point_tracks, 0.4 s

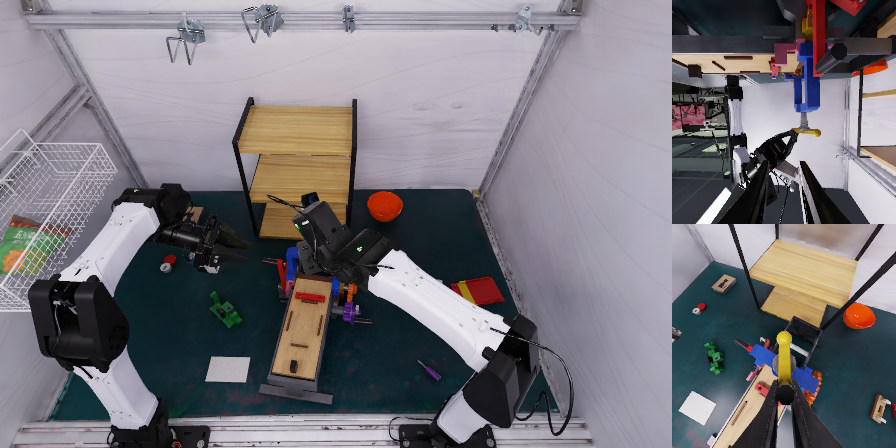R -42 47 762, -26 -6 96, 93 -28 24, 14. L -201 60 763, 92 30 26, 8 -78 62, 31. Camera 873, 0 -66 -75
0: (330.6, 253.8, 0.646)
1: (309.4, 248.2, 0.758)
2: (324.0, 243.6, 0.766)
10: (186.3, 235.9, 0.732)
11: (246.2, 242.2, 0.779)
12: (240.4, 261.9, 0.747)

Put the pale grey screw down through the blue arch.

0: (329.9, 259.1, 0.657)
1: (312.2, 251.6, 0.770)
2: (320.8, 248.8, 0.774)
10: (186.3, 235.9, 0.732)
11: (246.2, 242.2, 0.779)
12: (240.3, 262.1, 0.747)
